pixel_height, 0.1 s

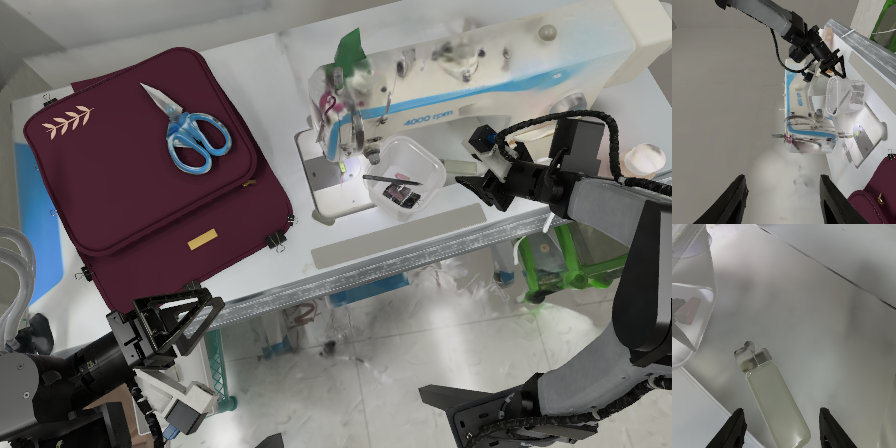R 227 735 340, -59 64 49, 57 -11 82, 52. L -156 523 75, 84 1 54, 0 100 -2, 54. Camera 751, -1 95 31, 100 1 0

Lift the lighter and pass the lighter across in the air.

R470170014499500500499 L207302229500500500501
